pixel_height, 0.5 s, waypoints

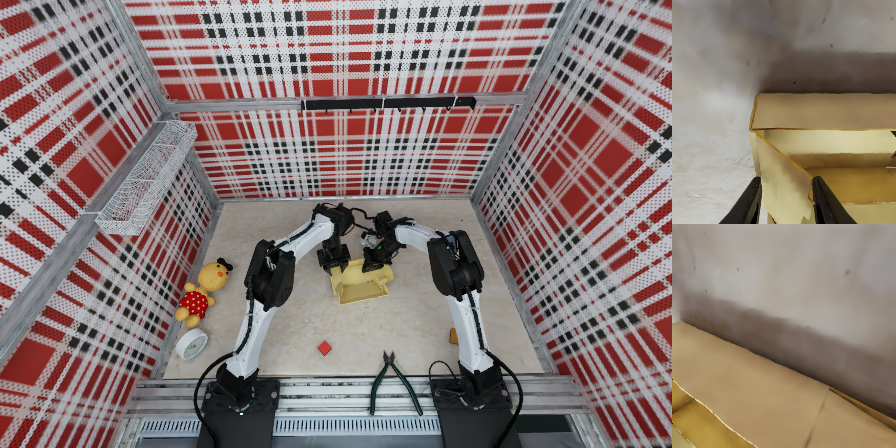R 87 869 510, -52 84 -13, 81 54 23, 0. L -17 820 477, 9 99 -14, 97 -5 23, 38. Camera 884, -2 77 64, 100 2 0

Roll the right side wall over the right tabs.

R366271006499499493500 L331271066503501506501
